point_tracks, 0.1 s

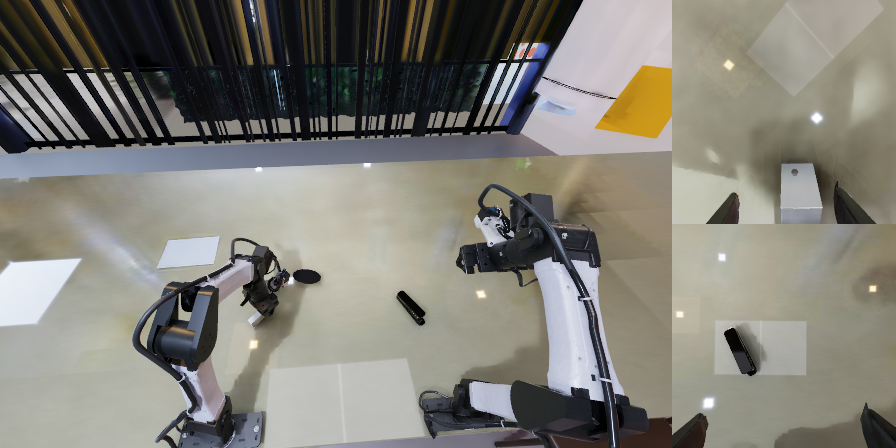R 354 93 654, -4 26 97, 100 -7 6, 92. L -239 278 879, -1 68 73, 76 49 -44, 56. Camera 861, 0 -68 -74
0: (510.9, 254.2, 0.538)
1: (456.3, 263.0, 0.650)
2: (499.7, 259.6, 0.657)
10: (257.0, 289.1, 0.791)
11: (271.9, 314.3, 0.862)
12: (257.3, 300.0, 0.896)

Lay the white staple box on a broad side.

0: (510.9, 254.2, 0.538)
1: (456.3, 263.0, 0.650)
2: (499.8, 259.5, 0.657)
10: (256.5, 291.4, 0.792)
11: (271.3, 317.0, 0.861)
12: (256.8, 303.0, 0.895)
